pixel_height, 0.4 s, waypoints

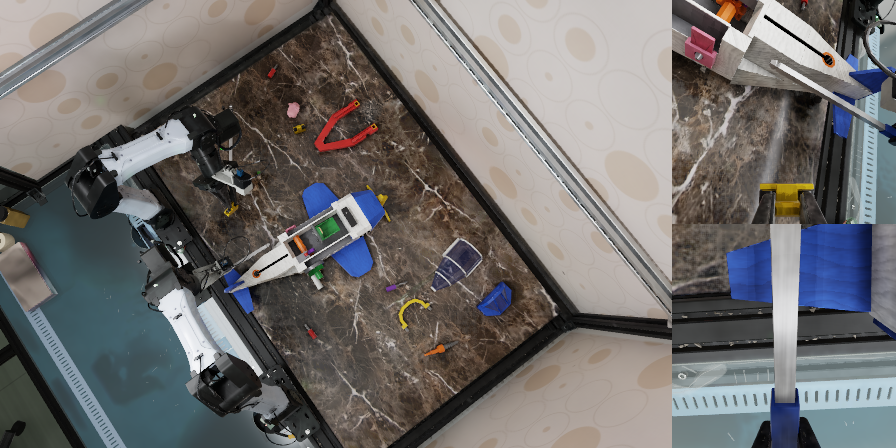R -352 1246 28, 0 100 1, 53 0 -85, 13. L -266 1180 239, 29 67 -69, -58 -45 -68, 14. Camera 1346, 0 99 15, 100 0 0

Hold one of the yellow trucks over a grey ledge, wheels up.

R200287101500500500496 L230202166499500500486
